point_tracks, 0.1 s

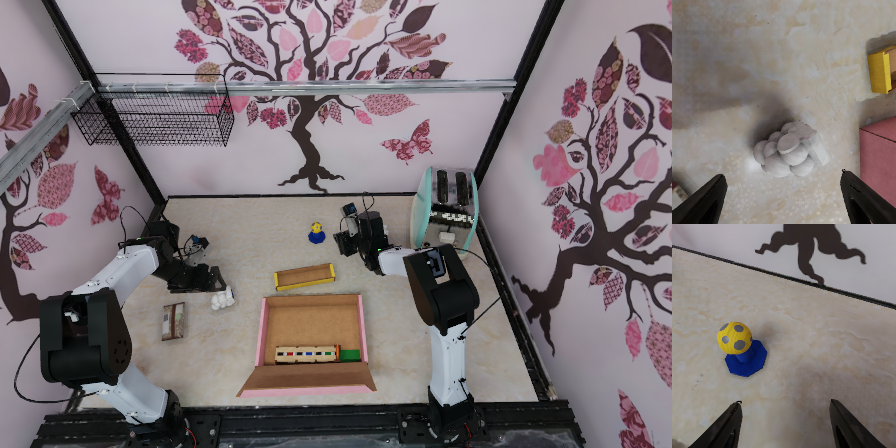R 28 29 1038, -44 -23 87, 86 -36 35, 64. L -346 172 906, 33 46 83, 94 -10 -32, 84. Camera 879, 0 -65 -76
0: (364.9, 244.0, 0.934)
1: (333.4, 238.4, 1.023)
2: (356.3, 228.4, 1.052)
10: (177.5, 272.3, 0.807)
11: (225.1, 286.4, 0.889)
12: (193.8, 288.0, 0.922)

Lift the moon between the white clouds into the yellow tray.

0: (377.5, 241.5, 0.906)
1: (351.0, 230.9, 1.010)
2: (377.1, 226.4, 1.025)
10: (172.3, 279.4, 0.794)
11: (223.4, 291.3, 0.870)
12: (196.1, 286.0, 0.918)
